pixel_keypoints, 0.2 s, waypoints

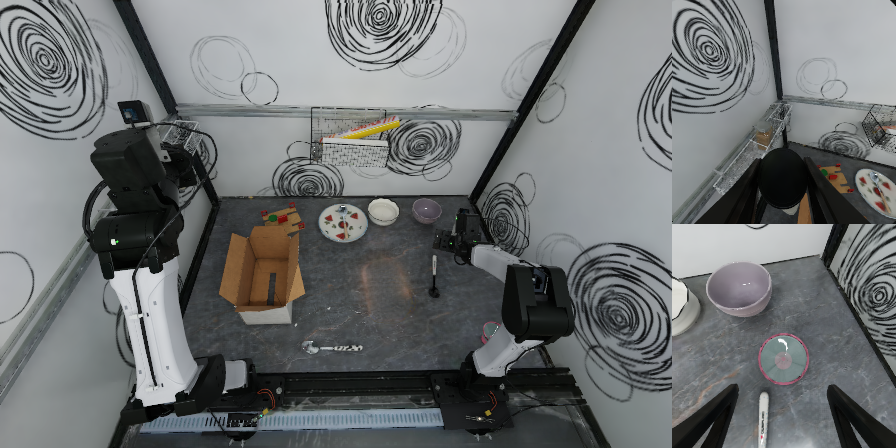R 407 57 985, 16 -7 98, 97 20 -15, 90. L -326 -136 522, -40 -61 68, 92 -24 31, 44. Camera 884, 2 -64 -77

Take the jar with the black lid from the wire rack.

R624531500597519500632530499 L375501572399446570369449589
